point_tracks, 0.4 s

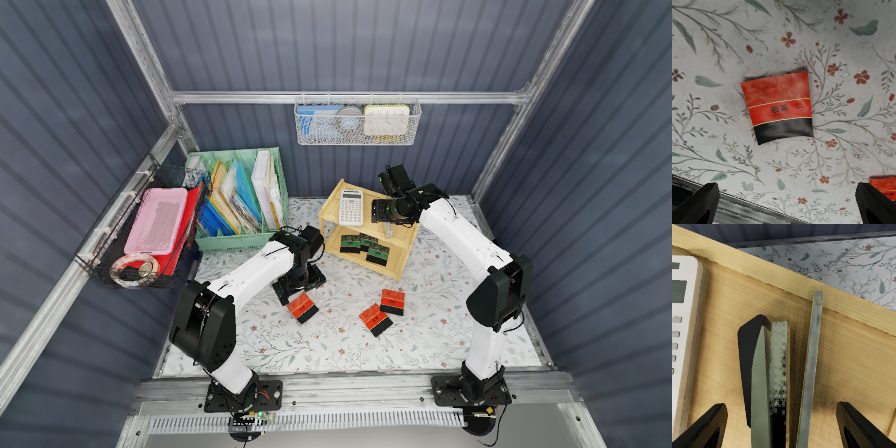R 160 -29 852, -5 8 100, 100 3 5, 72. L -101 206 818, 1 64 76, 85 -40 33, 87. Camera 881, 0 -64 -77
0: (398.4, 209.4, 0.733)
1: (372.9, 214.0, 0.850)
2: (402.2, 215.1, 0.854)
10: (297.6, 272.6, 0.726)
11: (317.8, 284.5, 0.836)
12: (285.7, 302.1, 0.800)

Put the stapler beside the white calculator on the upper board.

0: (399.6, 209.3, 0.724)
1: (374.3, 215.7, 0.842)
2: (404.0, 216.4, 0.845)
10: (297.6, 272.6, 0.726)
11: (318.0, 284.4, 0.835)
12: (285.6, 302.2, 0.799)
